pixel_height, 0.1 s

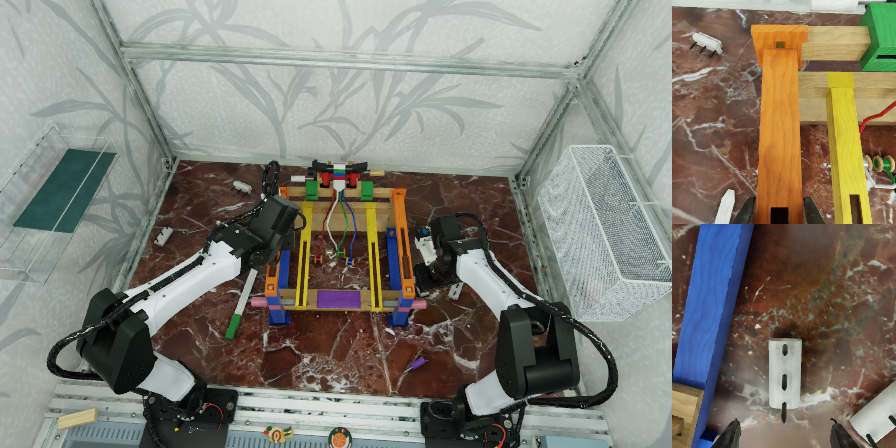R 236 895 450, -8 97 25, 96 1 27, 49. L -138 779 530, 0 69 72, 100 0 0, 25. Camera 967, 0 82 57, 100 0 0

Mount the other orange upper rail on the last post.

R428281072500500500501 L274229188500498502475
